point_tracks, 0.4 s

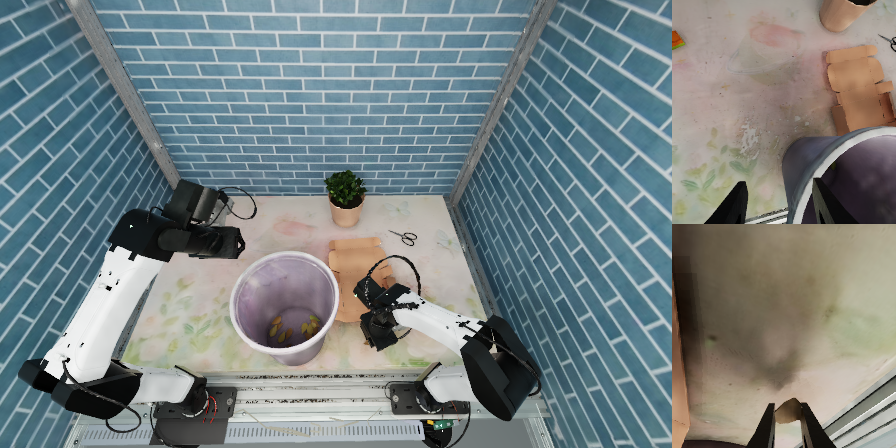R 102 340 828, -15 69 71, 42 69 -58, 17. L -247 52 684, 18 16 97, 98 -2 -18, 44. Camera 883, 2 -64 -77
0: (382.1, 322.6, 0.743)
1: (368.1, 334.9, 0.839)
2: (374.4, 346.9, 0.817)
10: (201.1, 240.3, 0.567)
11: (245.5, 245.6, 0.678)
12: (221.0, 245.9, 0.689)

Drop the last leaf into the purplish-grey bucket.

0: (381.7, 321.3, 0.738)
1: (368.7, 336.0, 0.830)
2: (372.2, 342.5, 0.819)
10: (201.1, 240.4, 0.567)
11: (245.8, 245.8, 0.678)
12: (220.8, 246.0, 0.689)
